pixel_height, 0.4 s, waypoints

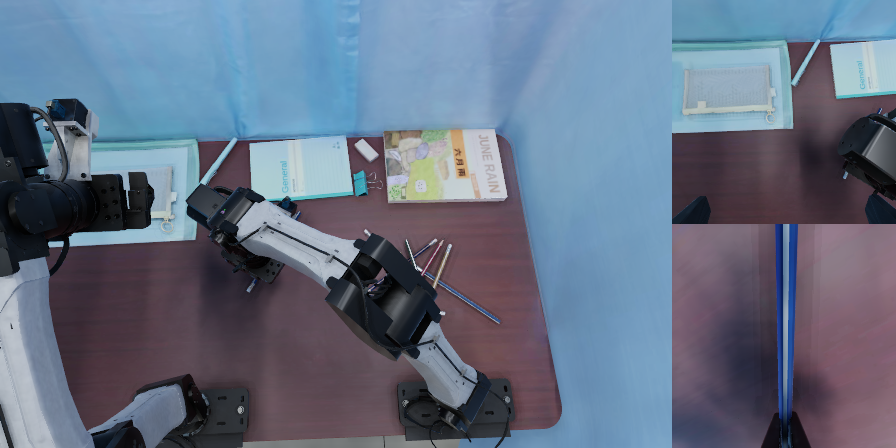R -130 833 227, -2 100 -4, 87 0 -50, 6. L -289 553 248, 0 87 50, 100 -1 3, 95. Camera 867, 1 93 36, 100 -1 0

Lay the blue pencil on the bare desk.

R264267030502501498494
